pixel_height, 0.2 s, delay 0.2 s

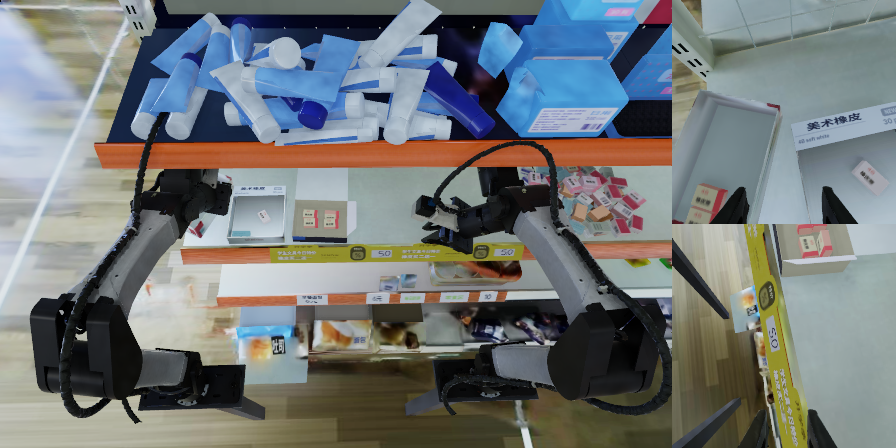R 205 715 384, -60 78 18, 17 -9 98, 27. L -253 715 491, 6 74 67, 98 7 -16, 47. Camera 824, 1 87 49, 100 -1 0

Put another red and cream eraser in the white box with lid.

R428234109500500500501 L195195092487508504501
